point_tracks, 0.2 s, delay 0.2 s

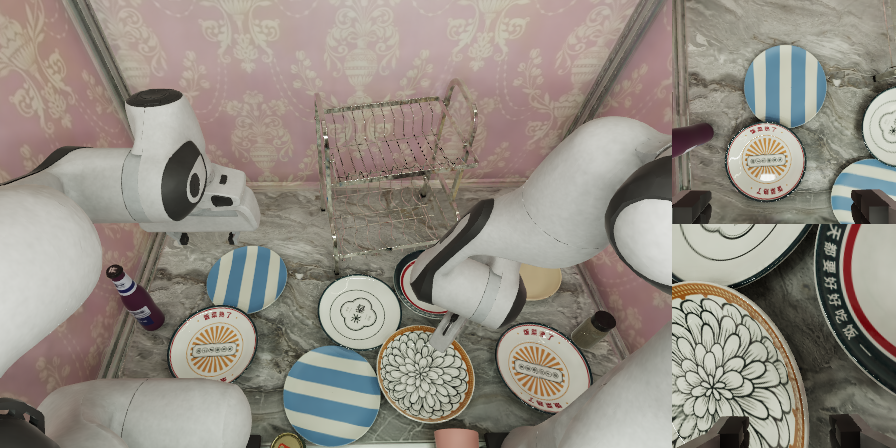R 245 235 860, -19 77 61, 62 -39 68, 44. L -232 26 720, 1 67 74, 100 -1 0, 78. Camera 871, -1 -64 -77
0: (471.0, 295.9, 0.787)
1: (442.6, 341.1, 0.838)
2: (455.2, 324.2, 0.882)
10: (189.7, 189.8, 0.632)
11: (235.1, 238.2, 0.720)
12: (181.1, 238.7, 0.720)

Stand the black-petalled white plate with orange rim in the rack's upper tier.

0: (466.1, 301.9, 0.800)
1: (439.6, 346.3, 0.852)
2: (452.5, 328.4, 0.896)
